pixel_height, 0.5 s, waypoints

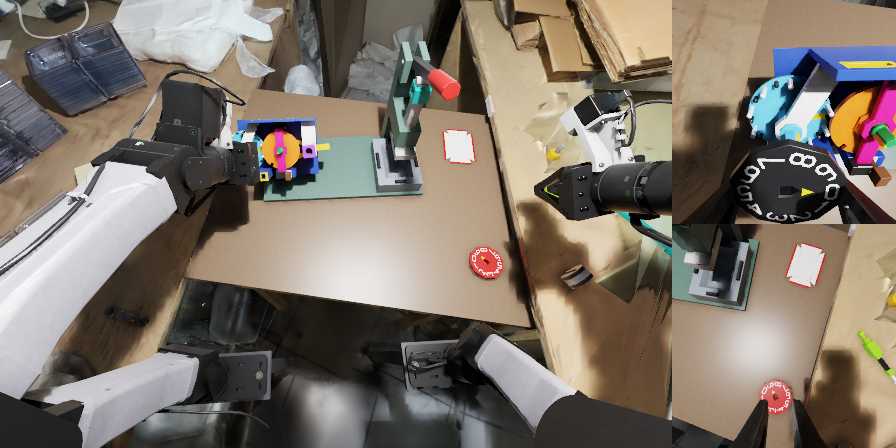R 332 371 229, -12 85 52, 97 -1 23, 19. L -185 452 330, -2 78 62, 100 -1 4, 68. Camera 599, 1 91 41, 100 -1 0

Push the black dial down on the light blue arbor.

R549188228500500500501 L237154152507498499459
